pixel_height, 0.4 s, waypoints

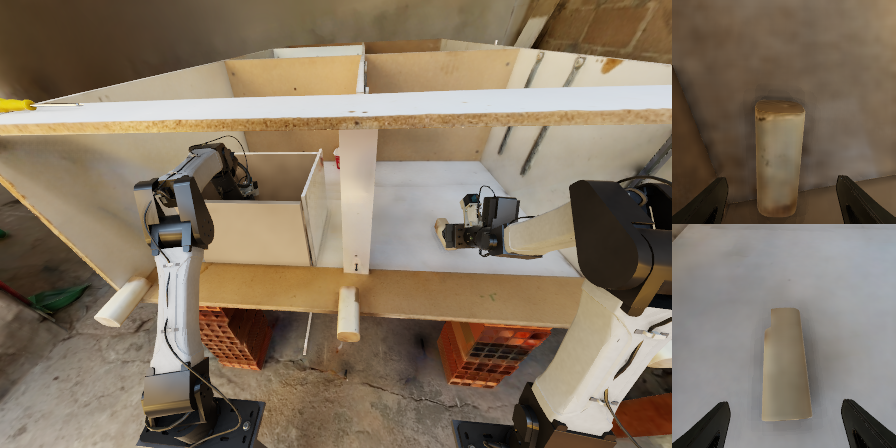R 353 489 541, 0 59 81, 100 0 0, 80. L -316 469 608, 8 99 12, 97 -5 -25, 79. Camera 565, -3 63 78, 100 4 0

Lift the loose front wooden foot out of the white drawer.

R459233079500500500501 L246225084496501502501
